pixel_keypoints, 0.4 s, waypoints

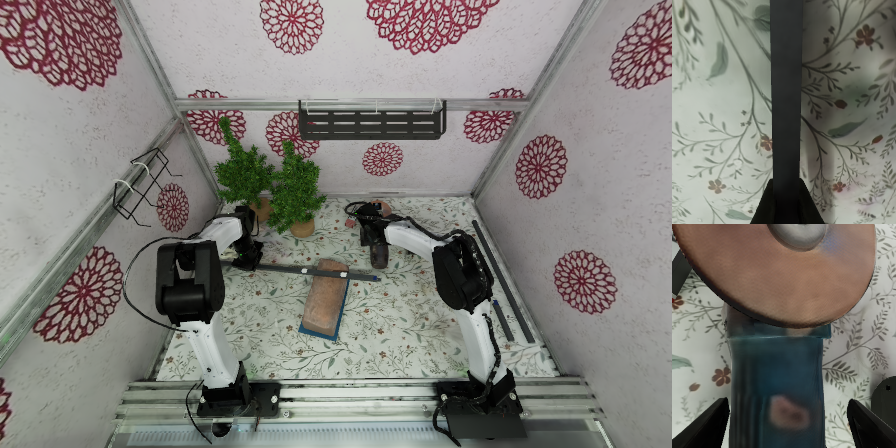R 165 49 927, 22 10 97, 97 -5 -22, 87. L -283 148 852, -4 62 79, 22 -76 61, 14. Camera 795, 0 -63 -77

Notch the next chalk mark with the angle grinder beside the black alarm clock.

R541519517526522514557520518 L410536500420560495417567505
